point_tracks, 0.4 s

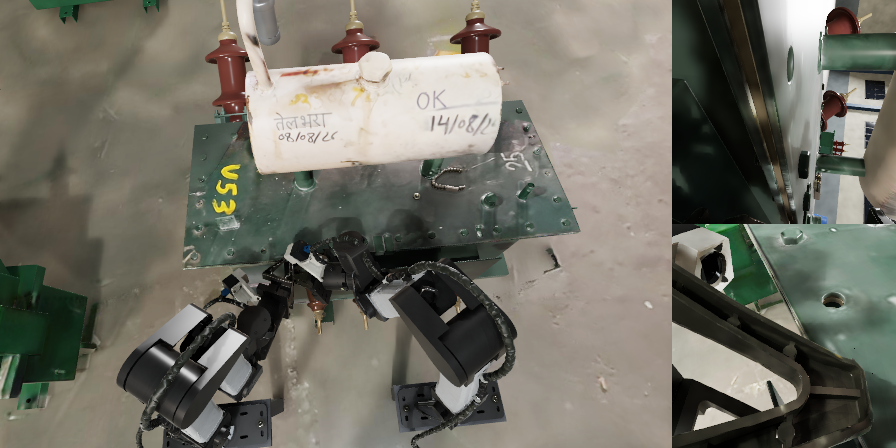R -93 113 838, -88 5 48, 25 -80 55, 15. L -101 97 823, 29 -74 61, 7 -61 -79, 75. Camera 803, -1 -38 -92
0: (341.9, 276.4, 0.781)
1: (290.9, 282.6, 0.829)
2: (295.9, 268.5, 0.848)
10: (266.6, 318.8, 0.751)
11: (288.2, 257.0, 0.786)
12: (289.4, 280.1, 0.861)

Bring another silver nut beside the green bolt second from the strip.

0: (342.5, 277.0, 0.782)
1: (292.1, 282.5, 0.832)
2: (296.4, 270.5, 0.849)
